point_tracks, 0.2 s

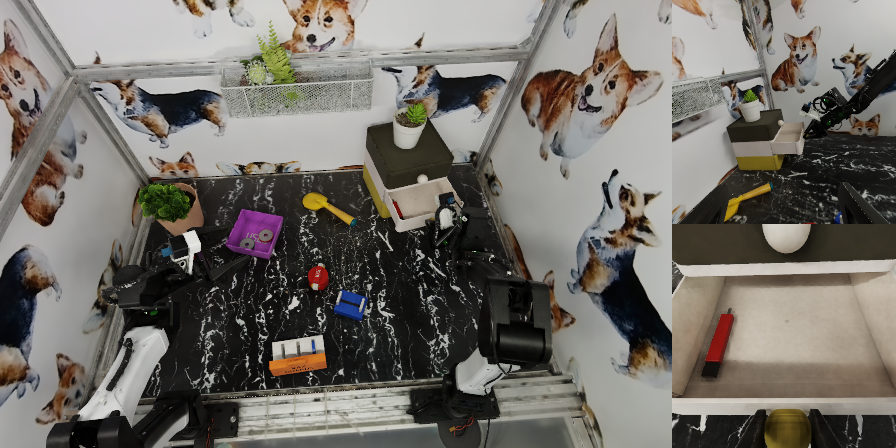R 276 -5 1017, -24 -39 89, 96 -24 16, 29. L -205 40 725, 87 -48 13, 49 80 -34, 75. Camera 954, -1 -56 -83
0: (456.4, 240.5, 0.910)
1: (425.6, 224.3, 1.013)
2: (441.4, 220.2, 1.021)
10: (179.1, 273.3, 0.709)
11: (243.8, 263.8, 0.709)
12: (225.1, 225.0, 0.742)

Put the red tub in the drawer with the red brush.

0: (459.0, 247.4, 0.903)
1: (428.9, 232.3, 1.008)
2: (441.3, 228.9, 1.015)
10: (179.1, 273.3, 0.709)
11: (243.8, 263.9, 0.709)
12: (225.1, 224.8, 0.742)
